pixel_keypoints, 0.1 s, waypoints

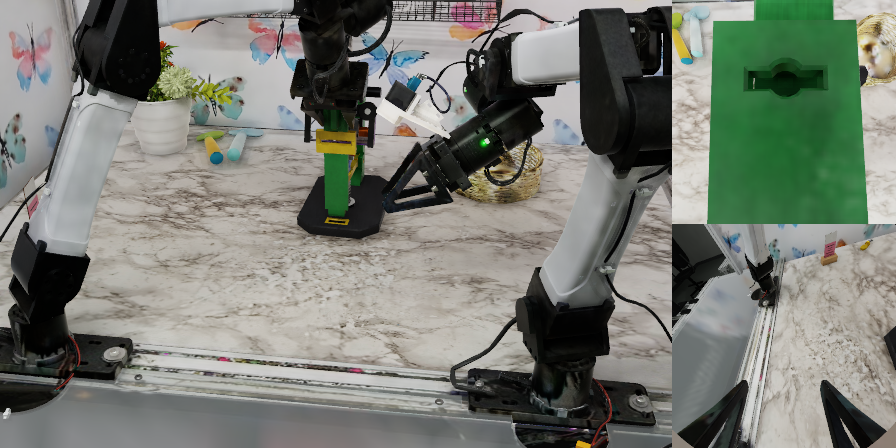R 69 -34 974, -83 54 17, 6 -21 98, 74. L 0 -156 1173, 10 52 85, 98 8 -17, 36. Camera 617, 0 -88 -48

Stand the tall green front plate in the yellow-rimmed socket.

R639378501557469498555449503 L491264501515349501486346501
